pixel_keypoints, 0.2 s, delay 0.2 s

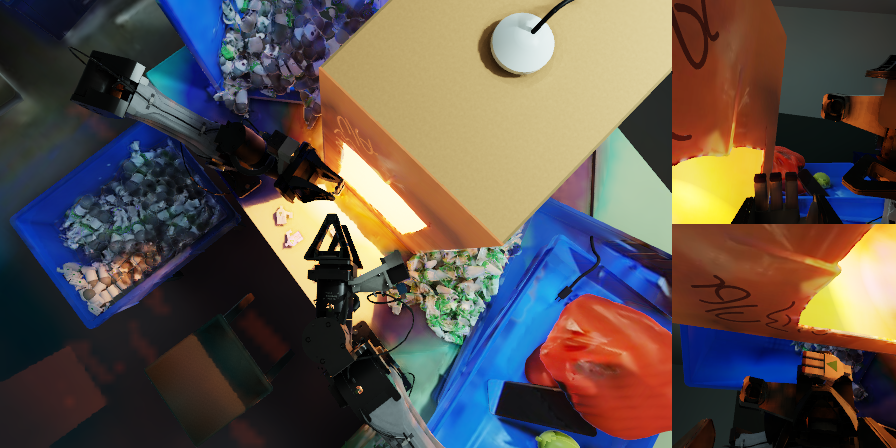R 3 5 618, 4 -97 22, 21 23 95, 81. L -4 -63 670, 79 38 -47, -52 83 -21, 32. Camera 974, 0 -7 -100

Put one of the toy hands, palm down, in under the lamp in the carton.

R495613508497489510505510503 L443414480480466464495432457
